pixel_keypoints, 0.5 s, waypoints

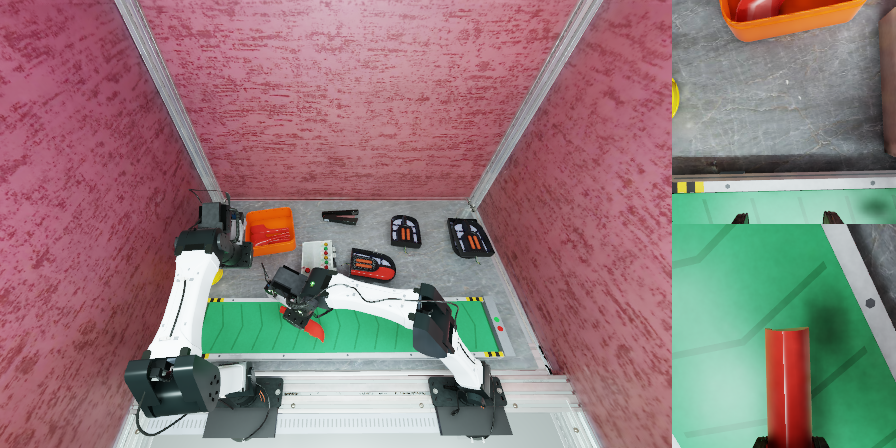R -114 266 796, -30 52 80, 44 -67 60, 19. L -266 98 772, 0 25 97, 100 0 0, 34. Camera 892, 1 -64 -77

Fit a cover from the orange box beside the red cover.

R477604504464629508469617498 L391542500418551500397551500
